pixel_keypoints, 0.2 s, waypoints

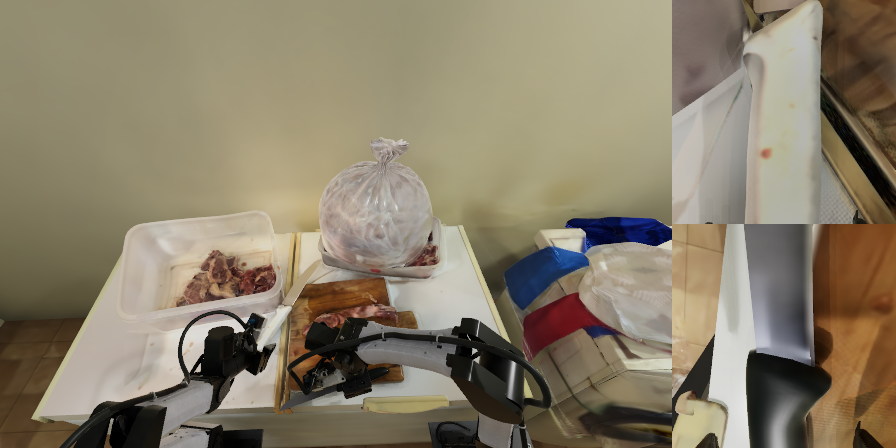R 42 389 774, 4 67 74, -26 -71 66, 59. L -205 333 873, 37 -6 93, 88 32 -34, 59. Camera 886, -3 -67 -74

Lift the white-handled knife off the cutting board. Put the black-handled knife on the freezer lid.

R517707502522754504514710498 L399705500438684502418667498
